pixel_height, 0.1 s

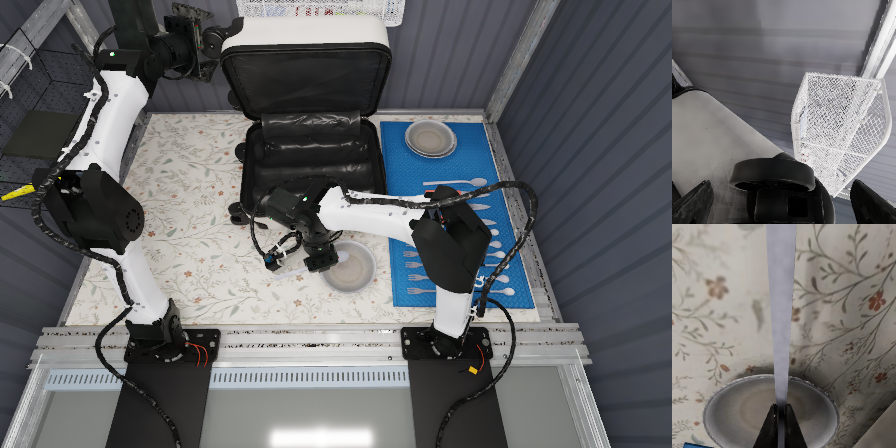R -36 758 349, -2 100 1, -35 -1 94, 6. L -265 450 732, 40 32 86, 10 -95 31, 93. Camera 827, 1 86 52, 100 -1 0

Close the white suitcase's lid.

R327258084501498508494 L213041370499500500458
